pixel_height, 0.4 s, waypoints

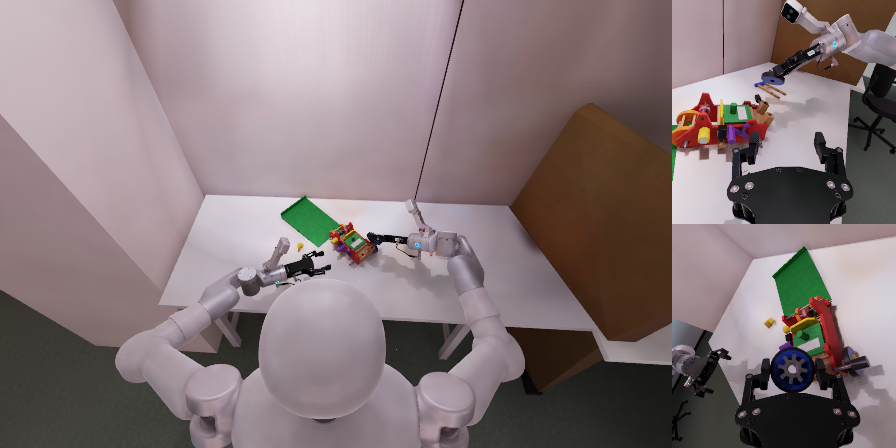R 136 950 711, -78 43 45, 61 65 45, 54. L -56 957 615, 93 6 36, 36 -21 -91, 65. Camera 1109, -1 78 63, 100 1 0

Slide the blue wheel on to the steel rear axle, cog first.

R353248167486491547488 L323261152500500500501
